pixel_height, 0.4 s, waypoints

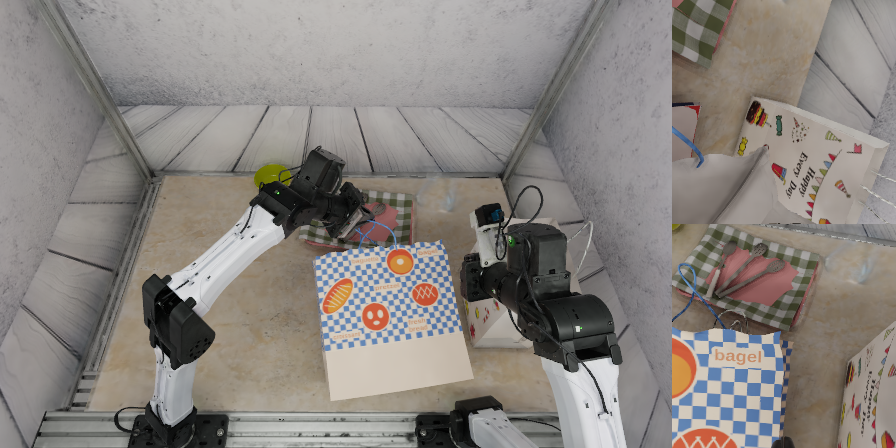R 246 599 335, -15 68 72, 98 0 21, 0. L 77 668 483, 72 63 30, 55 -78 31, 4. Camera 959, 1 82 57, 100 -1 0

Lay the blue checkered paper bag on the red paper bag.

R470261360500500500500 L367223211481496501497
